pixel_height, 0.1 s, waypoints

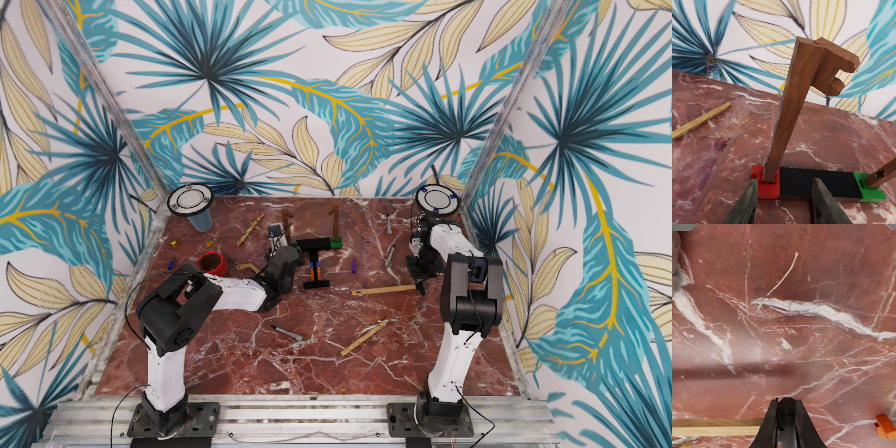R 278 863 479, 3 100 -2, 99 -3 11, 13. L -133 790 566, -4 27 96, 97 -21 10, 38. Camera 911, 2 78 63, 100 -2 0

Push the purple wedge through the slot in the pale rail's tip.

R416262067550499508487 L309244146491508509501
